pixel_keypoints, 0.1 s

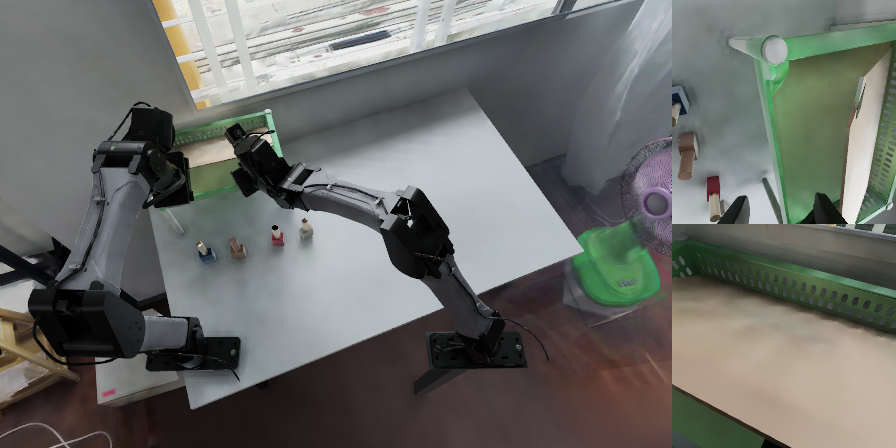R -213 -137 947, -54 -33 78, 77 -57 29, 0. L -322 -78 856, -6 8 100, -16 -99 7, 41. Camera 937, -1 -47 -88

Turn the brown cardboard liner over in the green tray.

R430429501406415501414408501 L337436500349408487355446506
